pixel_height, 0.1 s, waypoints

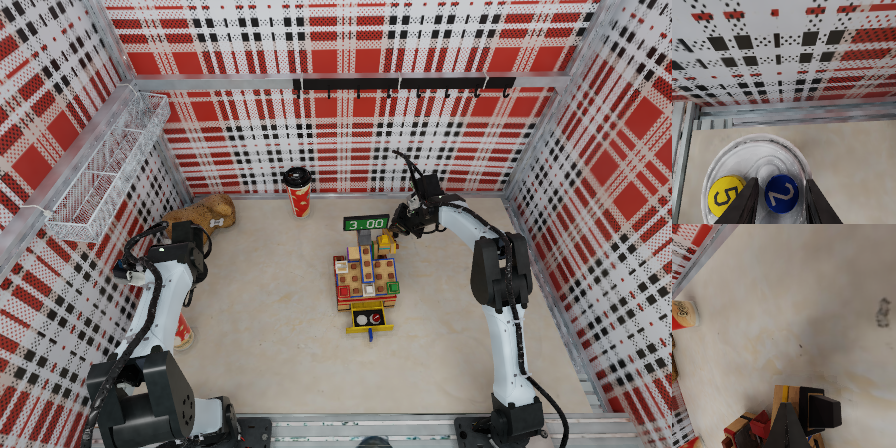R 169 825 673, -53 78 34, 76 61 -21, 0. L -411 703 366, -69 72 5, 7 1 100, 32. Camera 899, 0 77 64, 100 1 0

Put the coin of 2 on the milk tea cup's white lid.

R392227074 L157299196500501500499
